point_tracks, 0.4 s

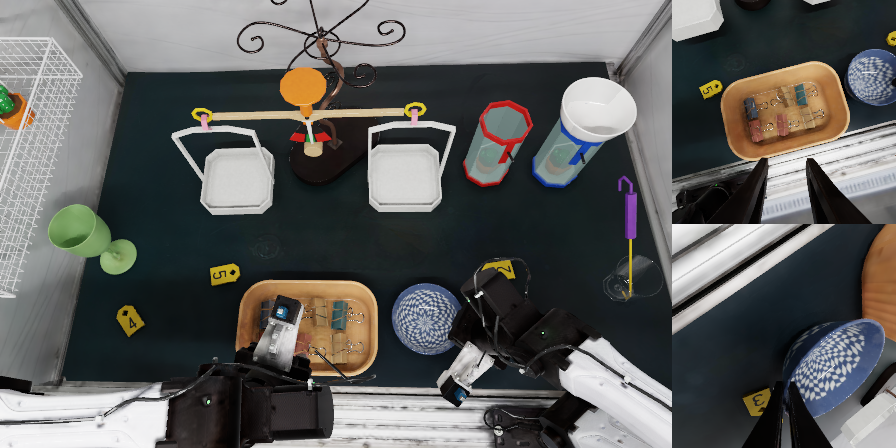R 212 190 804, -26 20 94, -82 -57 -10, 4. L -72 198 691, 20 -11 98, 96 24 -17, 36. Camera 876, -7 -39 -92
0: (499.9, 335.8, 0.690)
1: (464.3, 337.9, 0.805)
2: (453.5, 330.4, 0.803)
10: (258.6, 395.1, 0.574)
11: (305.2, 363.0, 0.687)
12: (269.9, 352.2, 0.696)

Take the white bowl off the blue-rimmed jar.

0: (499.5, 335.6, 0.692)
1: (469.8, 341.1, 0.808)
2: (448.8, 326.7, 0.804)
10: (258.7, 395.1, 0.575)
11: (305.4, 363.1, 0.687)
12: (269.9, 352.2, 0.696)
